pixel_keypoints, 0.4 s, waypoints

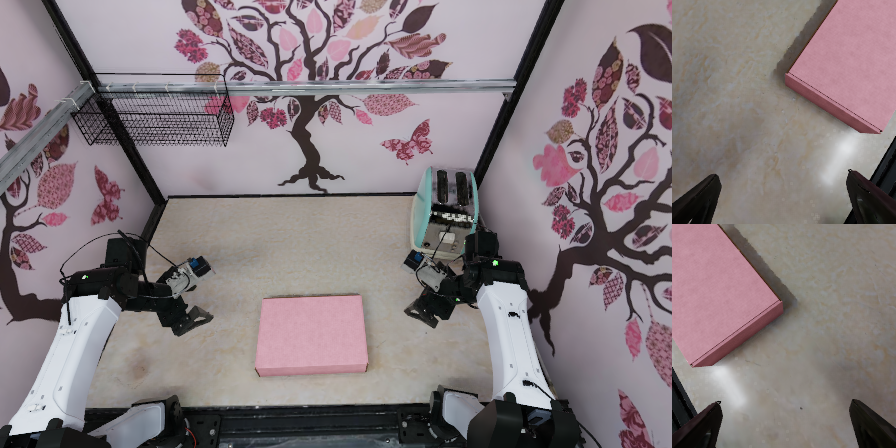R 191 168 767, -49 30 82, 56 -61 56, 92. L -312 178 755, 44 29 85, 60 62 -51, 93. Camera 879, 0 -65 -76

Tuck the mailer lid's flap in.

R624596496572637496593578499 L317609504376647498356589505
